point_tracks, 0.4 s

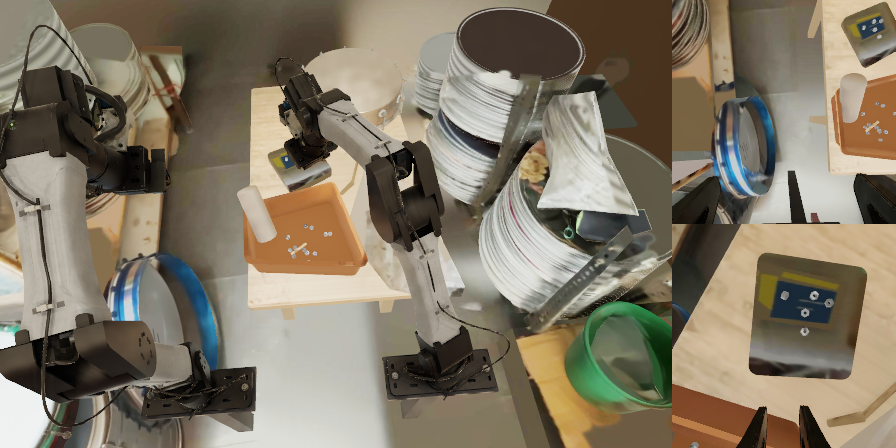R -73 -149 959, -23 23 95, 81 -49 32, 23. L -328 -70 679, -1 9 100, 100 -8 2, 92. Camera 833, -1 -54 -84
0: (314.4, 138.4, 0.845)
1: (297.3, 164.3, 0.952)
2: (312.6, 156.2, 0.966)
10: (96.6, 164.6, 0.559)
11: (172.1, 178.9, 0.680)
12: (104.0, 184.3, 0.678)

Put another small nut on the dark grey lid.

0: (314.9, 180.8, 0.802)
1: (302.0, 210.6, 0.906)
2: (318.3, 200.8, 0.920)
10: (96.5, 164.5, 0.559)
11: (172.1, 178.8, 0.680)
12: (104.0, 184.1, 0.678)
